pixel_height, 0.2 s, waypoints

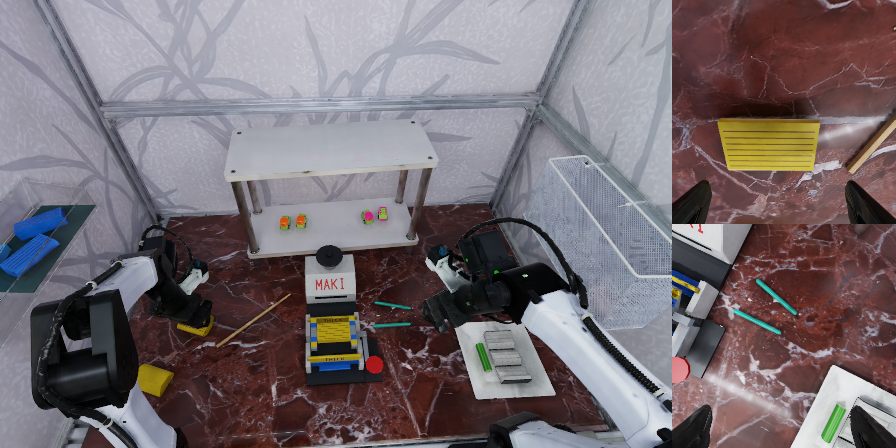R 227 644 385, -21 89 40, 88 0 48, 88. L -358 764 424, 4 99 12, 96 -1 -27, 88. Camera 828, 0 72 70, 100 0 0

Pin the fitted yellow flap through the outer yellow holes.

R444306184499500500501 L189314066514503498501
